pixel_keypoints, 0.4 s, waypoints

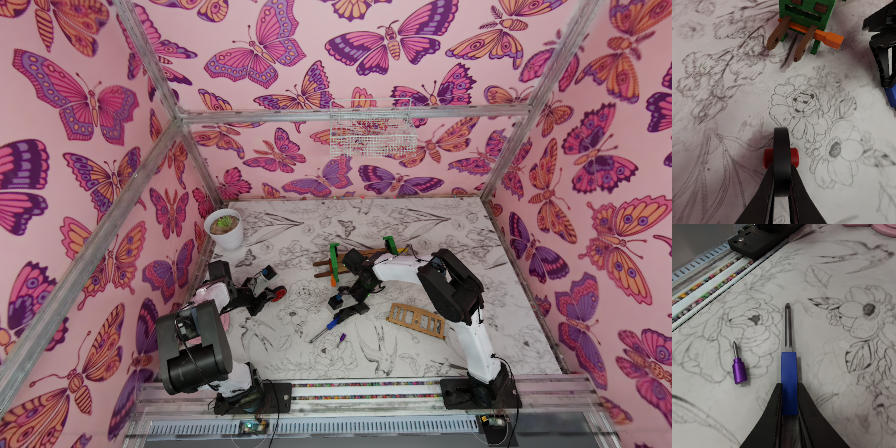R 8 298 885, -57 80 19, -63 -58 52, 15. L -205 227 903, 59 14 80, 58 61 -53, 14. Camera 887, -2 -64 -77

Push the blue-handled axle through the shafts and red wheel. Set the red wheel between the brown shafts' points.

R525593478504640483500632474 L406605499439605502436598494
